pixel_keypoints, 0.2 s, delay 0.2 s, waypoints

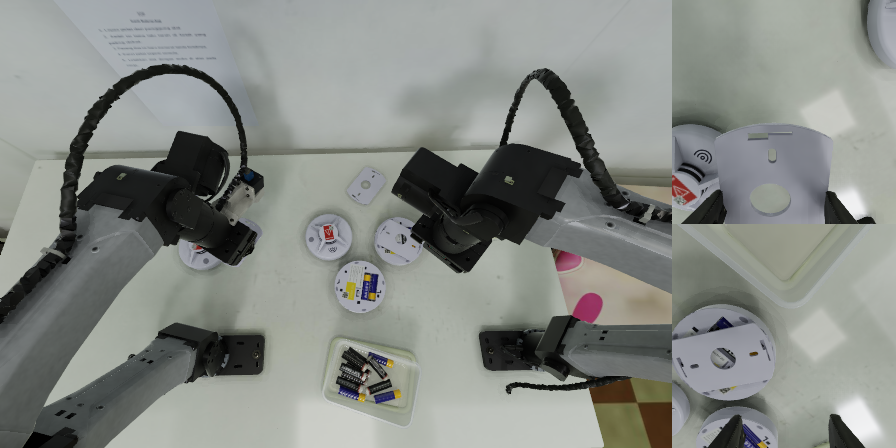R 174 41 519, 5 29 95, 75 62 -23, 49. L -183 30 544, 7 24 97, 85 48 -19, 59. Camera 624, 0 -33 -94

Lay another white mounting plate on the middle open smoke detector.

R643498492598505496633544498 L399521460443552473408525468
